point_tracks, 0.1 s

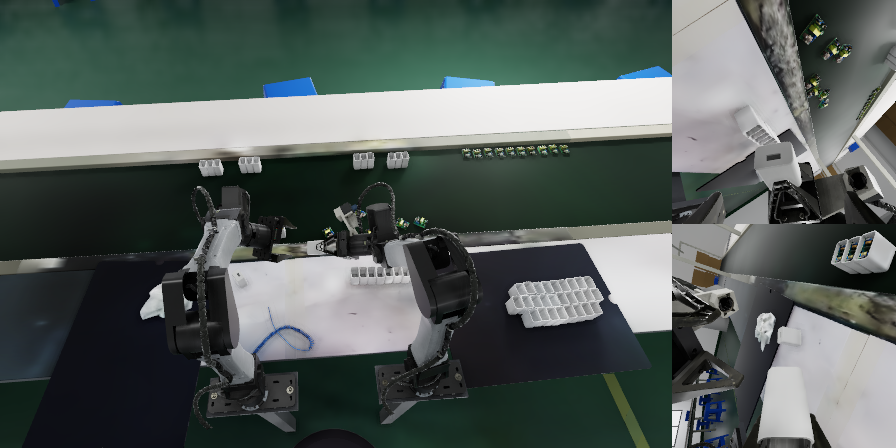R -37 63 961, -93 8 36, 37 19 91, 23. L -121 46 936, 64 16 76, 16 -99 7, 72. Camera 984, -1 -56 -83
0: (365.0, 244.8, 0.918)
1: (319.0, 246.5, 0.942)
2: (325.5, 248.5, 0.981)
10: (252.7, 235.5, 0.845)
11: (292.7, 224.3, 0.939)
12: (287.0, 258.9, 0.933)

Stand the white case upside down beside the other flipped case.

0: (366.4, 243.9, 0.915)
1: (321.5, 244.7, 0.946)
2: (324.3, 245.5, 0.965)
10: (260.5, 240.4, 0.874)
11: (303.4, 227.1, 0.951)
12: (301.7, 262.0, 0.937)
